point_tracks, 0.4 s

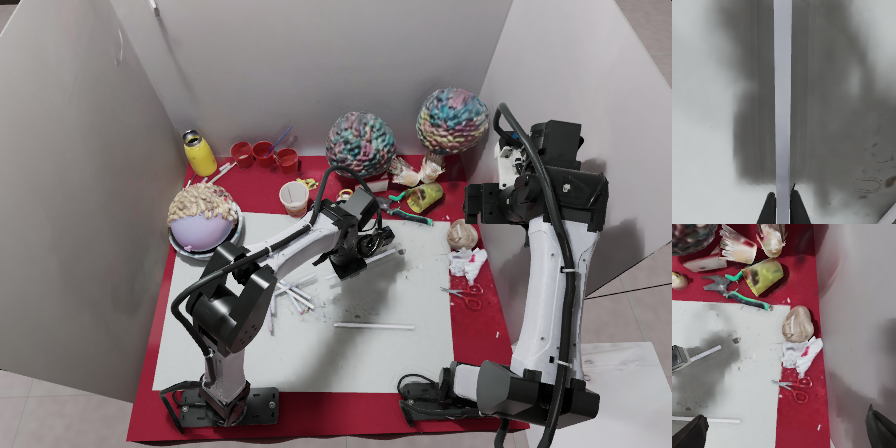R 279 -30 731, 1 1 100, 100 -1 -1, 92. L 29 101 949, 16 45 88, 42 78 -47, 7. Camera 931, -1 -49 -87
0: (524.1, 202.5, 0.611)
1: (462.0, 207.2, 0.731)
2: (525.6, 206.5, 0.730)
10: (340.8, 247.0, 0.844)
11: (351.4, 272.7, 0.943)
12: (346.3, 263.0, 0.956)

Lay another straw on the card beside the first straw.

0: (524.1, 202.5, 0.611)
1: (462.0, 207.1, 0.731)
2: (525.6, 206.5, 0.730)
10: (351.6, 248.4, 0.869)
11: (360.6, 275.6, 0.964)
12: (360.7, 266.9, 0.975)
